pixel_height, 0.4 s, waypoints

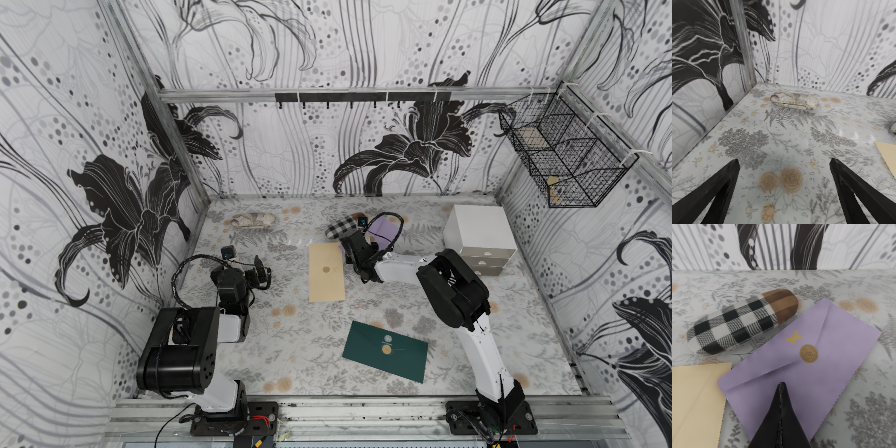R 70 857 617, 3 60 80, 100 0 -4, 0. L -295 788 511, -20 30 93, 97 -3 22, 92. Camera 892, -1 77 64, 100 2 0

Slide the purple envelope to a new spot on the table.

R360246033502502499500
